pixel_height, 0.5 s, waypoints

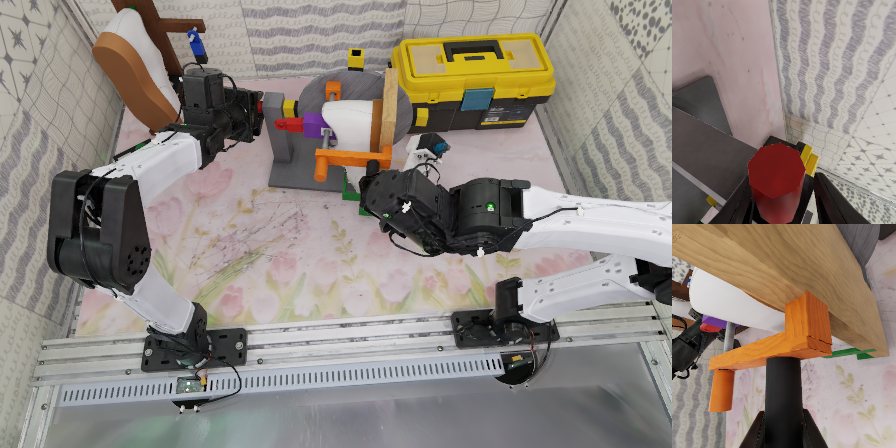R 46 567 380, -41 52 75, 72 69 -8, 23. L -178 642 640, 34 48 81, 6 -87 49, 43. Camera 833, -2 88 48, 100 2 0

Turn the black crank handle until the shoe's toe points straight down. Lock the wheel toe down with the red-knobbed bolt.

R373191253499500494515 L257107187497499500513
